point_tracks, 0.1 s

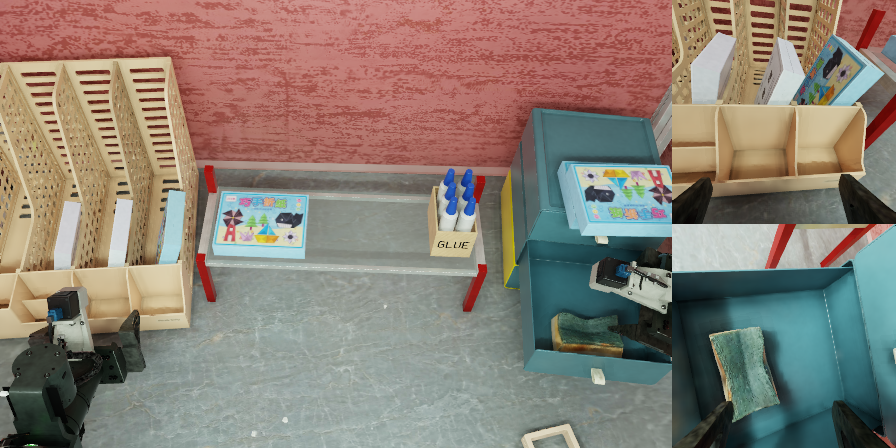R 388 107 864, -38 16 91, 29 -92 28, 71. L -332 138 911, 2 -57 82, 100 -4 -5, 94. Camera 925, 2 -58 -82
0: (704.4, 298.6, 0.755)
1: (618.3, 336.0, 0.851)
2: (629.2, 271.7, 0.877)
10: (72.7, 387.1, 0.813)
11: (141.8, 319.7, 0.909)
12: (63.3, 322.4, 0.914)

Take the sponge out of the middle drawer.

0: (700.9, 302.3, 0.752)
1: (613.8, 345.3, 0.841)
2: (621.0, 279.5, 0.873)
